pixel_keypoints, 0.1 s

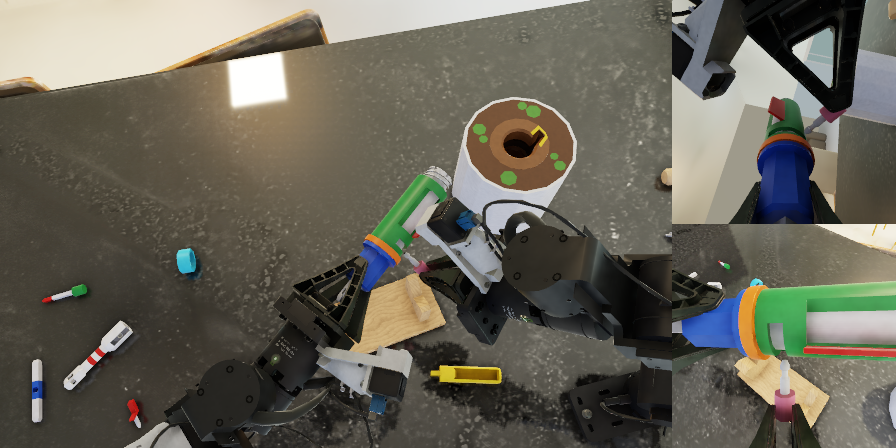R 107 55 634, -66 -9 74, 54 -75 39, 12. L 27 52 620, 63 -76 17, 29 43 86, 30. Camera 844, -8 -38 -92

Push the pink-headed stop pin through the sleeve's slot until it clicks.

R693600500590582503599562496 L454704500528576480523567521
